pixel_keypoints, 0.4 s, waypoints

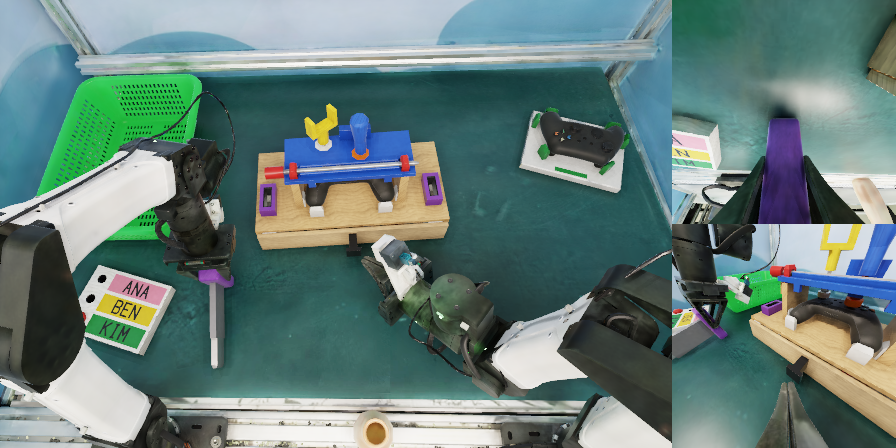R 55 64 675, -66 -47 58, 71 -63 30, 0. L -203 85 704, 6 67 74, 100 -9 0, 36. Camera 708, -5 -47 -88

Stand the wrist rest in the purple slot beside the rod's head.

R592623500 L353495467392566471361571471
